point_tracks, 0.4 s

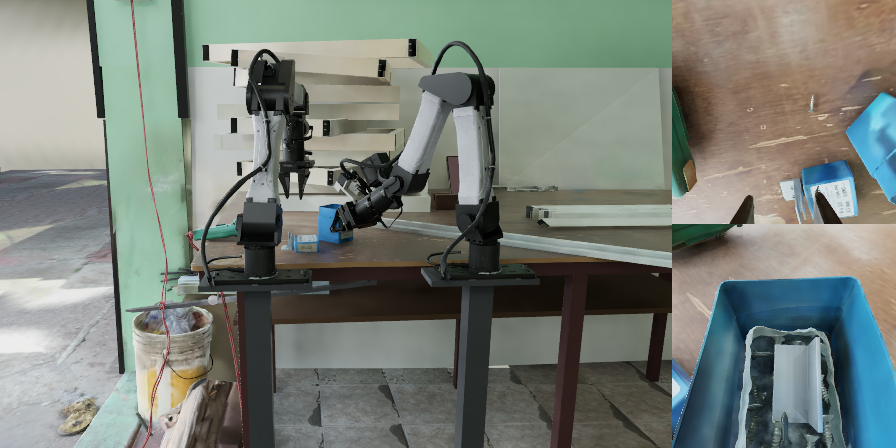R 16 7 1410, -60 42 68, 69 -14 71, 59. L -111 -80 1448, 1 98 20, 98 3 -19, 31. Camera 347, 0 -98 -21
0: (372.5, 206.2, 1.329)
1: (331.7, 228.9, 1.382)
2: (352.6, 224.7, 1.438)
10: (292.9, 148.4, 1.424)
11: (303.4, 194.2, 1.443)
12: (284.8, 193.8, 1.453)

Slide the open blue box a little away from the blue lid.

0: (368.6, 196.2, 1.320)
1: (334.2, 214.6, 1.402)
2: (354.9, 212.4, 1.435)
10: (292.9, 148.4, 1.424)
11: (303.6, 194.1, 1.443)
12: (284.7, 193.8, 1.453)
